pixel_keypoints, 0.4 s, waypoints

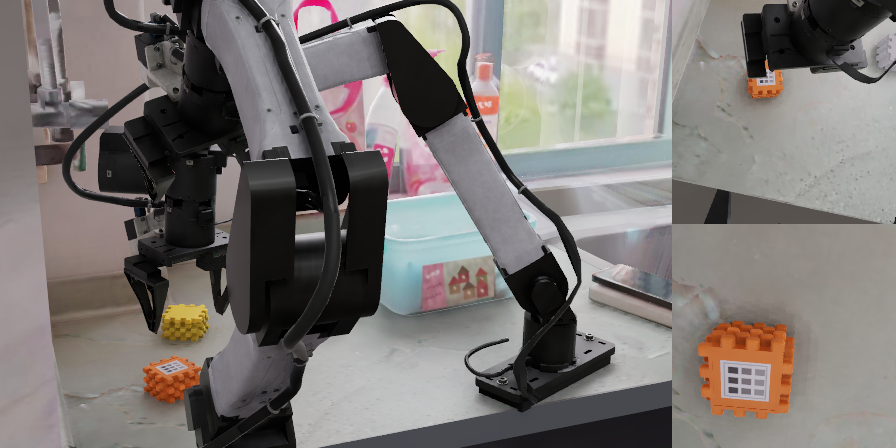R -172 102 1204, -7 94 32, 72 -18 67, 91. L -130 -49 986, -20 57 79, 81 -36 47, 92. Camera 558, 0 -95 -30

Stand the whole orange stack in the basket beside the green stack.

R341497488295660490380626490 L379296500414395500313454500
